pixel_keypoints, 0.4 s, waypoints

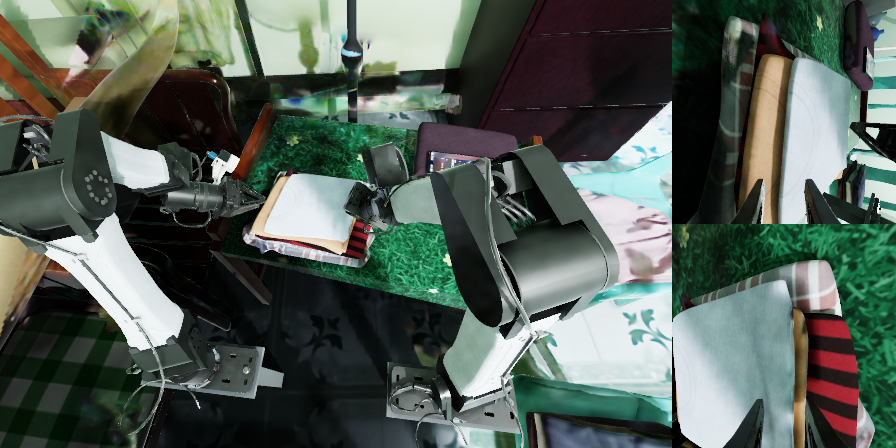R 48 -35 712, -29 1 96, 85 45 26, 31. L -188 -53 732, 79 5 61, 60 -29 -75, 31. Camera 686, -5 -49 -87

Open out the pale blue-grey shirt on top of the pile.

R575426338539433376566449369 L331404342395427404378432398
